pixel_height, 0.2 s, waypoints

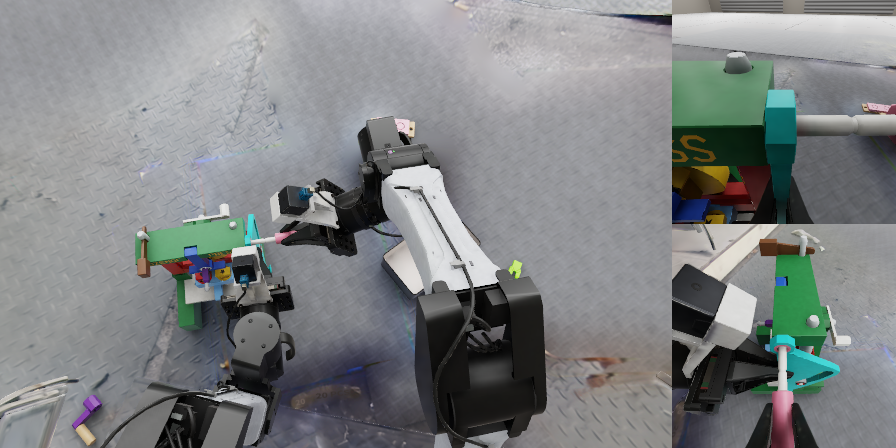R -69 640 228, -85 51 -15, -17 0 99, 14. L -129 709 218, -16 22 96, 99 0 16, 8. Camera 875, 0 93 36, 100 0 0

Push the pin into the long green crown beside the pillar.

R286236235500500499486 L256256166500500500492
